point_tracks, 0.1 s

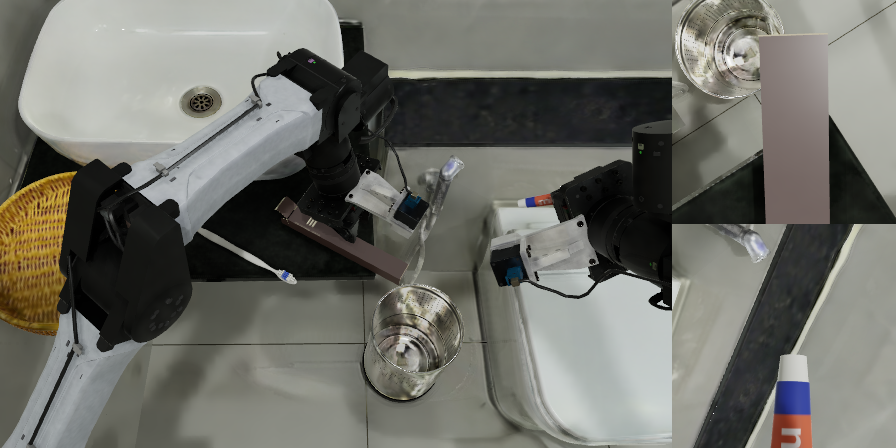R 247 -24 575, -9 -27 96, -41 -87 -28, 15. L 26 3 723, 25 60 76, -53 74 -41, 32. Camera 701, 1 -49 -87
0: (633.6, 234.0, 0.460)
1: (569.2, 216.4, 0.580)
2: (559.8, 187.6, 0.571)
10: (332.6, 165.8, 0.631)
11: (345.0, 240.5, 0.712)
12: (364.8, 211.9, 0.734)

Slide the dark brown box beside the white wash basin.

0: (633.6, 233.8, 0.460)
1: (568.8, 215.1, 0.580)
2: (560.2, 188.9, 0.571)
10: (331.9, 167.9, 0.633)
11: (343.3, 243.1, 0.713)
12: (363.5, 214.5, 0.735)
